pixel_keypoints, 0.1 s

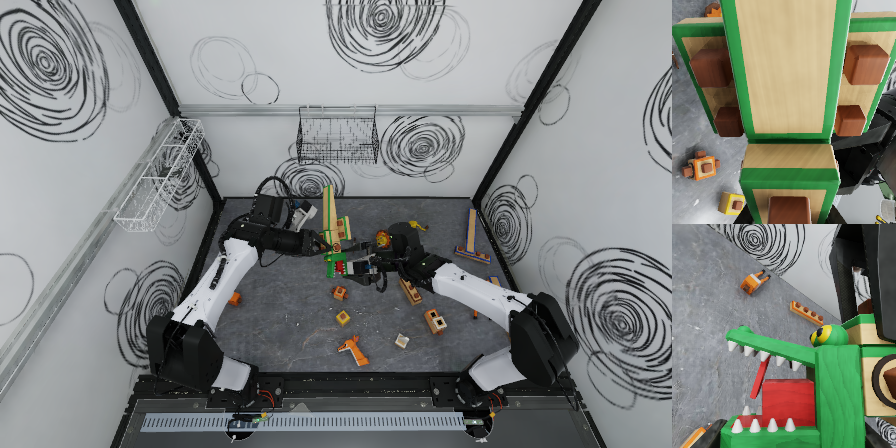R 28 112 778, -92 11 38, -10 -99 4, 67. L -34 65 751, 82 20 54, 56 -11 -82, 32. Camera 886, 1 -64 -77

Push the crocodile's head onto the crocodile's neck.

R552555500511587499508531500 L447524499491534507484535492
